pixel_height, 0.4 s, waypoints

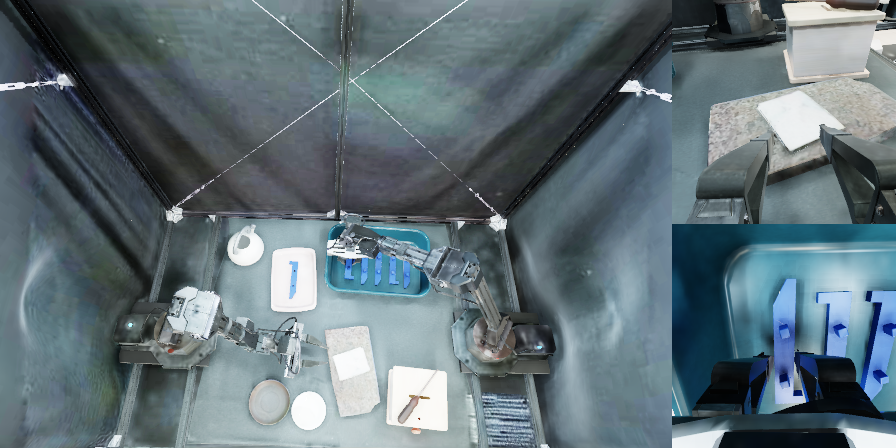R 70 1232 468, 0 100 0, 100 0 -10, 19. L -9 1187 160, 97 18 -15, -16 0 -99, 34. Camera 1258, 2 89 45, 100 -2 0

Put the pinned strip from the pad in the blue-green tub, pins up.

R349264018500500499481 L325355070500500501501
